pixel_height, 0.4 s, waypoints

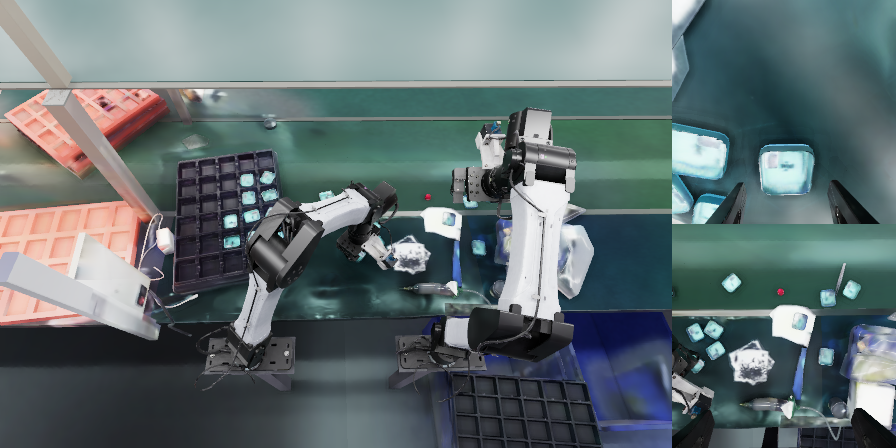R 302 624 431, -1 90 44, 100 1 1, 95. L 65 898 420, -1 100 0, -66 0 -75, 57. Camera 929, 1 87 49, 100 -1 0

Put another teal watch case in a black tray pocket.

R477190305 L356253014500501500499
